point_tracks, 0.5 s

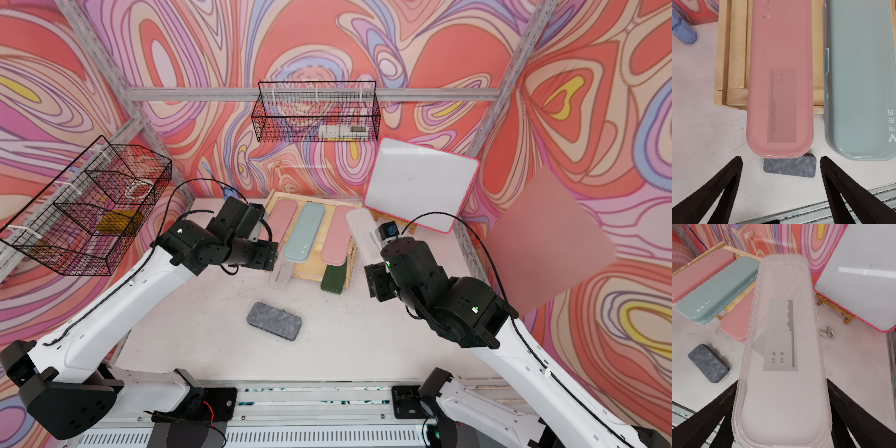R 105 98 568, -21 -12 97, 95 -25 18, 69. L -196 76 649, 12 16 98, 98 14 -15, 79. Camera 795, 0 -63 -77
0: (408.3, 286.0, 0.452)
1: (364.0, 272.5, 0.560)
2: (399.9, 261.7, 0.576)
10: (237.2, 250.9, 0.532)
11: (278.8, 256.3, 0.642)
12: (243.2, 250.1, 0.657)

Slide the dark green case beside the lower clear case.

0: (408.2, 286.0, 0.452)
1: (372.2, 269.9, 0.564)
2: (391.9, 264.0, 0.572)
10: (261.2, 286.6, 0.541)
11: (300.0, 274.5, 0.651)
12: (264.4, 269.7, 0.666)
